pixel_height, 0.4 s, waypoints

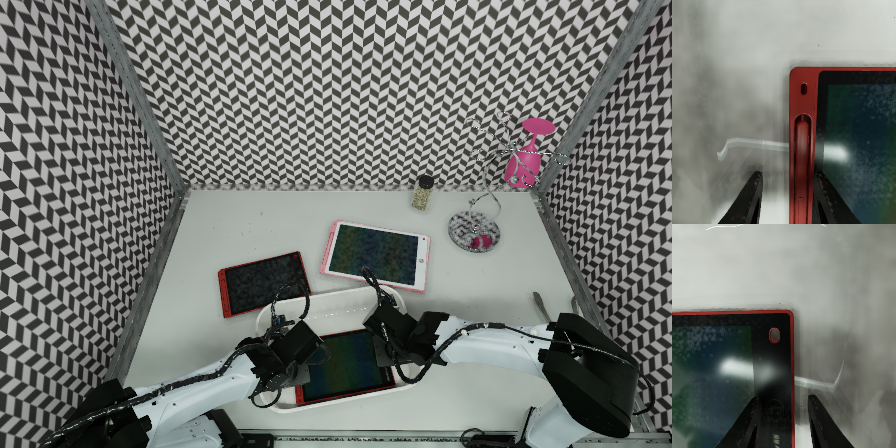R 115 863 324, -17 94 28, 98 12 17, 33. L -101 864 279, 6 95 29, 98 -11 17, 34. Camera 882, 0 77 63, 100 0 0

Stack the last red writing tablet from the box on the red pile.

R376353018499500499500 L303365023503499494499
